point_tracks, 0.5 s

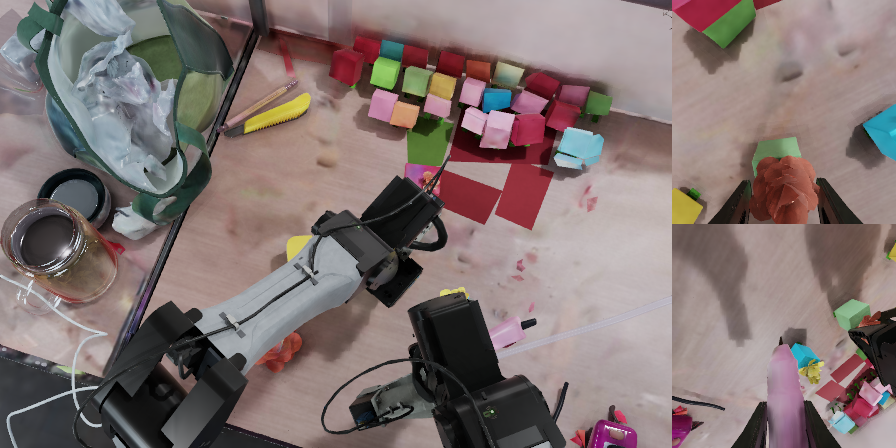R 125 168 790, 0 1 100, -38 -93 1, 26. L 69 61 921, 21 14 97, 73 64 -25, 47. Camera 953, 0 -36 -93
0: (459.7, 389.0, 0.670)
1: (448.0, 383.0, 0.790)
2: (433.4, 347.2, 0.790)
10: (372.0, 260.9, 0.805)
11: (403.7, 284.1, 0.913)
12: (367.7, 252.3, 0.930)

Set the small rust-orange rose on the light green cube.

0: (461.0, 390.7, 0.669)
1: (444.6, 373.8, 0.789)
2: (438.3, 358.2, 0.789)
10: (371.0, 263.9, 0.809)
11: (401.1, 286.2, 0.918)
12: (367.4, 256.0, 0.933)
